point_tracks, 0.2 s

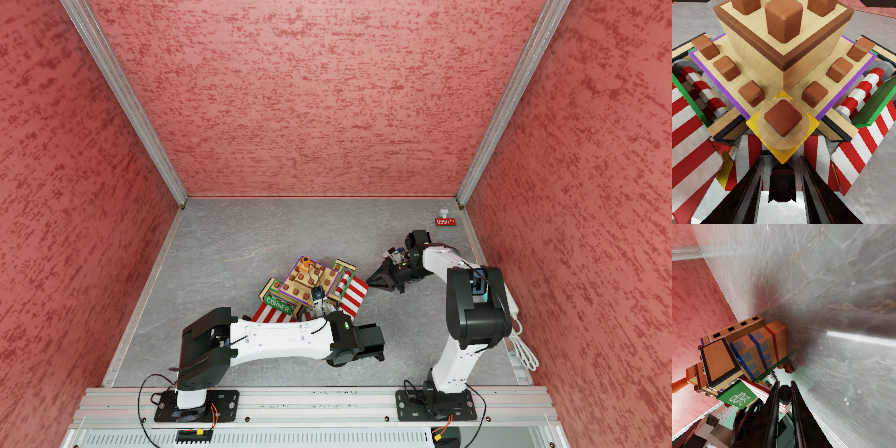R 107 179 912, -81 36 47, 56 71 42, 12. L -41 257 799, -24 -6 97, 94 -25 22, 37. Camera 893, 1 -63 -77
0: (406.8, 271.3, 0.856)
1: (368.3, 279.1, 0.905)
2: (373.5, 285.6, 0.918)
10: (330.7, 339.0, 0.683)
11: (330.7, 316.1, 0.805)
12: (310.4, 322.9, 0.793)

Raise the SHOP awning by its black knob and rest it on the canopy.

0: (406.8, 271.3, 0.856)
1: (366.5, 276.9, 0.901)
2: (375.2, 287.6, 0.923)
